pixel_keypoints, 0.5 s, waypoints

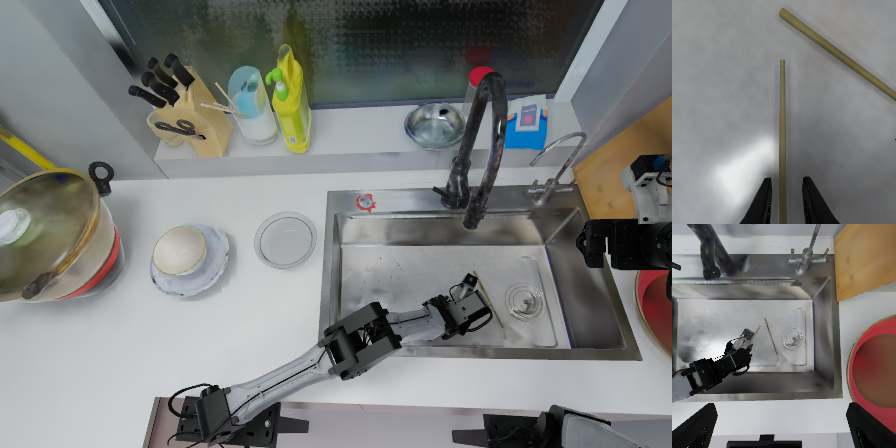R 422 28 560, 13 2 99, 99 -1 -13, 95. L 331 238 1042, 37 4 93, 81 47 -35, 24. Camera 1068, -10 -49 -87

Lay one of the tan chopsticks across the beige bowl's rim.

R841531500 L613639502622631504612622499
